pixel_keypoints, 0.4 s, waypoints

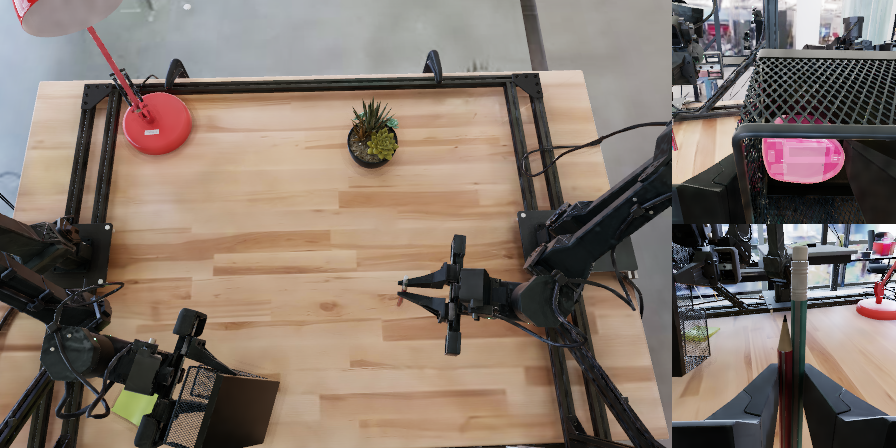R 106 100 694, -98 -9 16, 14 -93 33, 11. L -159 232 639, 97 24 -7, -25 92 -29, 42. Camera 869, 1 -31 -95

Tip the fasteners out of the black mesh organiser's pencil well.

R649611500568606503570587498 L310715515384758505389736486
